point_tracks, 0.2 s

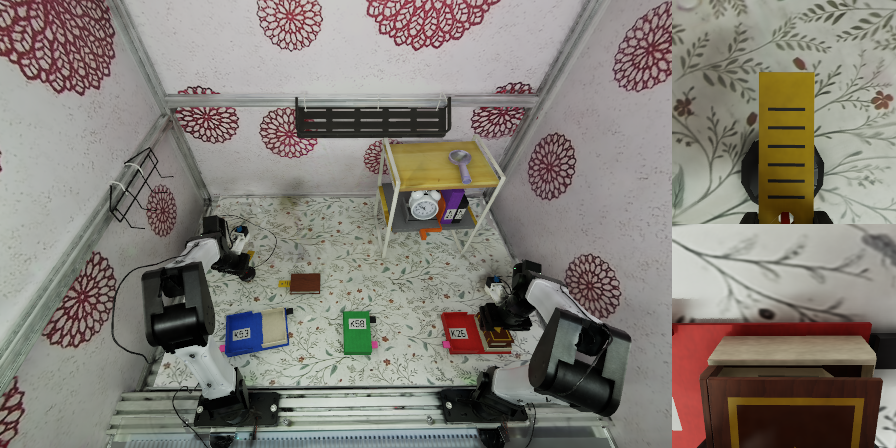R 453 292 847, 0 63 78, 100 0 0, 66. L -302 140 950, 10 35 93, 97 16 -17, 23. Camera 880, 0 -64 -77
0: (514.5, 309.4, 0.753)
1: (479.8, 326.4, 0.847)
2: (509.9, 326.4, 0.847)
10: (224.6, 258.8, 0.838)
11: (247.8, 269.0, 0.947)
12: (235.5, 266.6, 0.954)

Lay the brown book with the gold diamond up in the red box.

0: (512.1, 308.7, 0.764)
1: (479.9, 325.0, 0.859)
2: (505.7, 324.7, 0.859)
10: (224.6, 258.8, 0.838)
11: (246.1, 268.7, 0.947)
12: (237.0, 266.9, 0.953)
